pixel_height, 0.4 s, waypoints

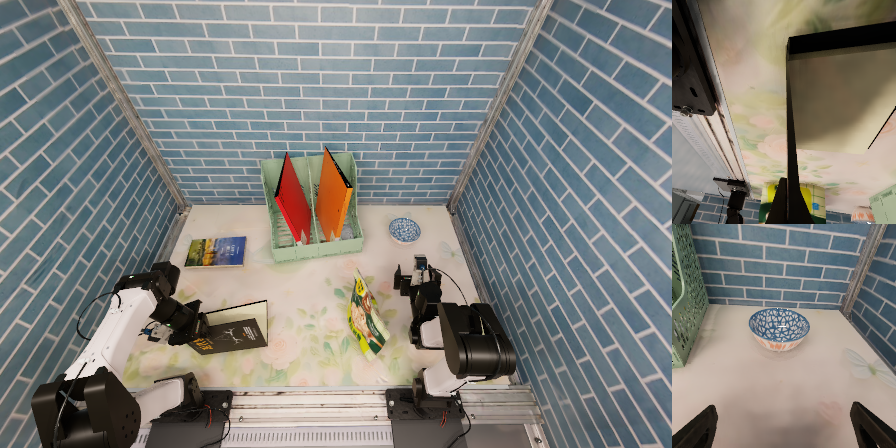R 264 791 481, 8 21 97, 99 -11 -6, 91. L -329 776 262, 37 92 -7, -13 12 98, 2. Camera 899, 1 77 64, 100 -2 0

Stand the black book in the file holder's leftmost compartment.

R414268108 L202328139503515514498
